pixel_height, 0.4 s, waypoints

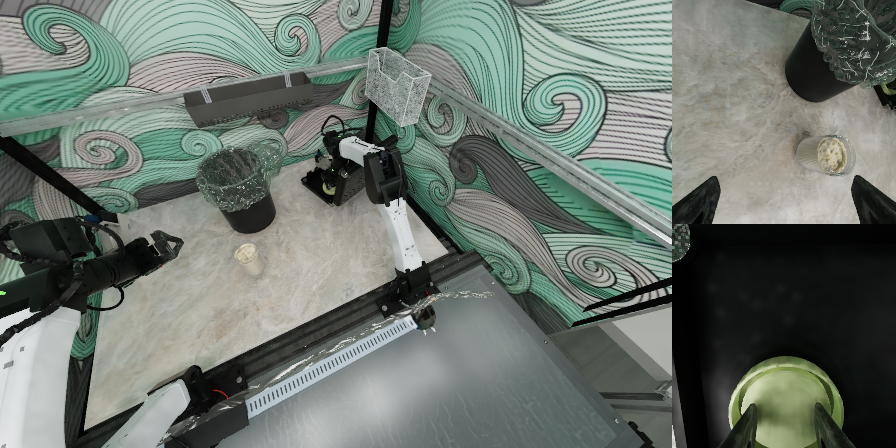R -17 690 705, -20 96 19, 71 1 71, 42. L -408 471 260, 1 72 70, 87 -36 35, 94. Camera 720, 0 81 59, 100 0 0

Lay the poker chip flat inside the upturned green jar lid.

R332186024499500500511 L162252248500500500501
